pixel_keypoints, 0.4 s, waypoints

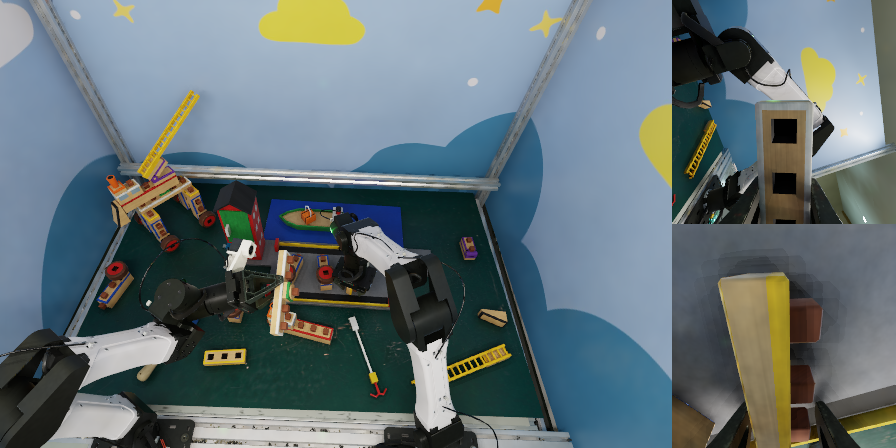R 44 178 986, -3 65 76, 92 32 -24, 43. L -109 113 702, 96 -27 -6, -17 -41 -90, 31. Camera 901, 3 -62 -78

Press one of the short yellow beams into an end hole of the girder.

R519556487513591484520596494 L388609503444583528447588487
